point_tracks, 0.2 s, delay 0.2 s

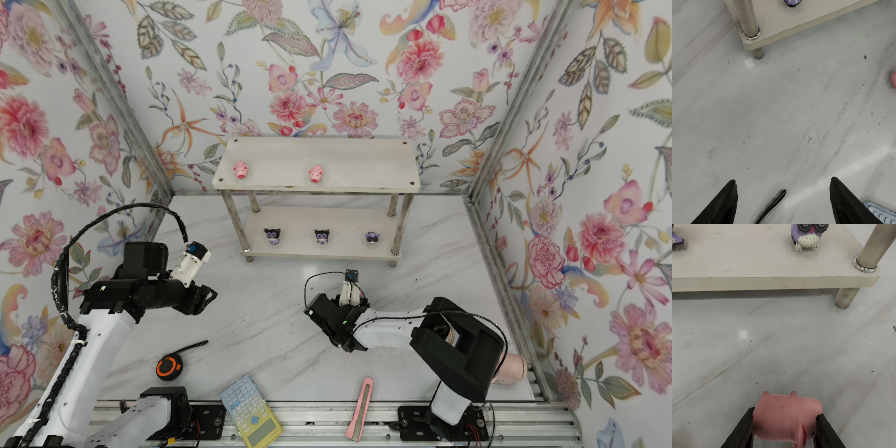R 53 205 898, 21 -23 95, 98 9 -20, 39. L -323 160 776, 25 15 96, 90 33 -29, 66. Camera 876, 0 -64 -77
0: (347.1, 320.0, 0.784)
1: (344.4, 296.3, 0.904)
2: (365.4, 299.1, 0.892)
10: (163.5, 293.3, 0.661)
11: (215.8, 297.5, 0.763)
12: (187.9, 283.5, 0.788)

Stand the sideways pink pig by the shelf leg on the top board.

0: (347.2, 319.3, 0.781)
1: (345.2, 295.6, 0.900)
2: (364.7, 298.2, 0.890)
10: (163.4, 293.3, 0.661)
11: (215.8, 297.6, 0.763)
12: (187.9, 283.5, 0.788)
